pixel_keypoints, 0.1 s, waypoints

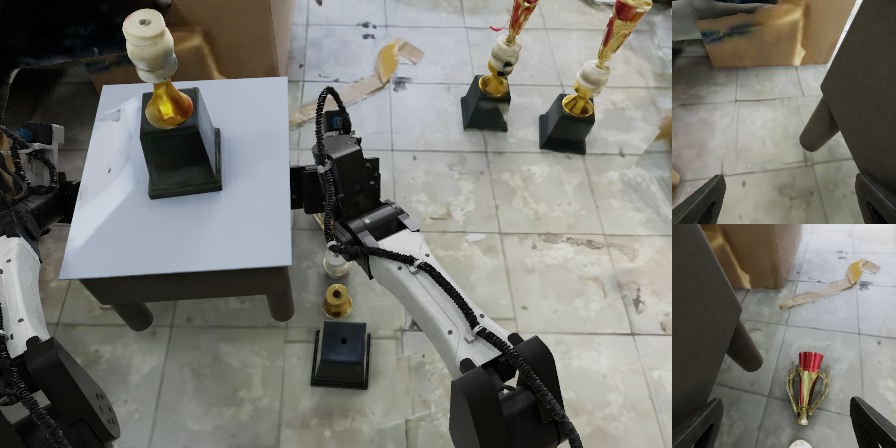R -16 -85 849, -22 -42 88, 98 -12 18, 92. L -391 -70 842, 21 -44 87, 98 7 -20, 92. Camera 910, 0 -53 -85

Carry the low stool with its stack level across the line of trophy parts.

R501454436441413437517400445 L232467460320422459254413466
